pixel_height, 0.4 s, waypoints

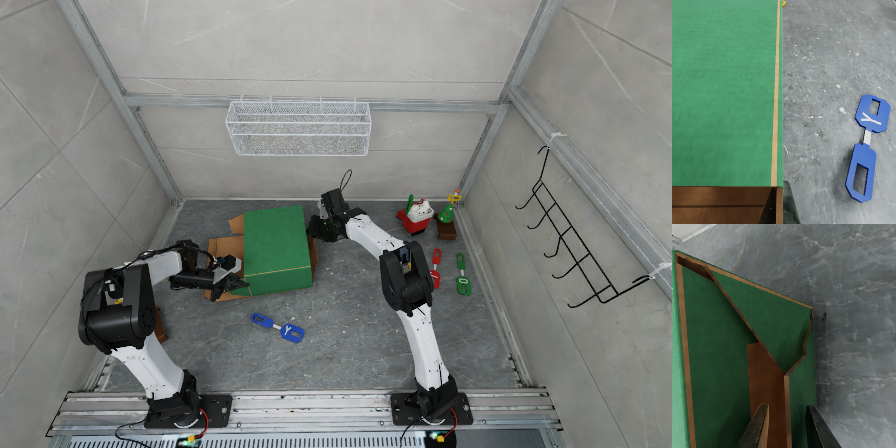R -70 785 624, -59 73 34, 80 58 13, 24. L -256 792 433, 86 49 14, 16 -1 -99, 2. Camera 876, 2 76 65, 100 -2 0

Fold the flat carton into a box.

R317222144507502502499 L246286073499502504498
